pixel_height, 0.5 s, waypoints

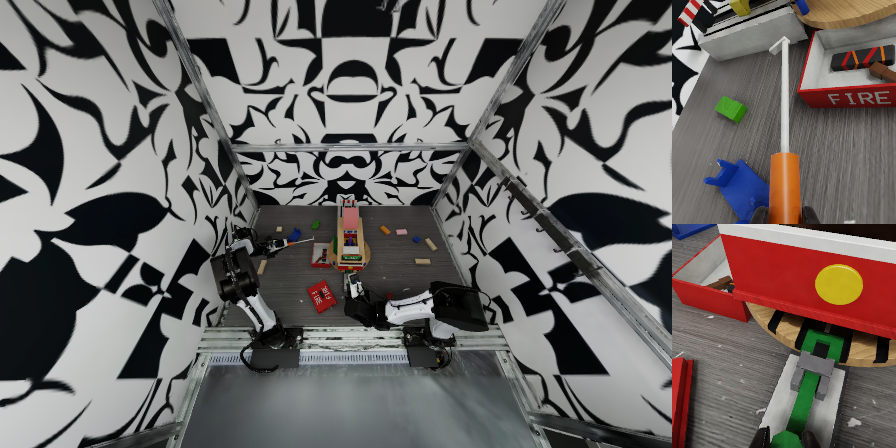R 68 827 306, -30 47 83, 94 0 35, 15. L -243 792 497, 74 47 48, 22 50 -84, 15. Camera 904, 1 78 62, 100 -1 0

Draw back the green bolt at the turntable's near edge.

R350287076499498499540 L285245112500500500485
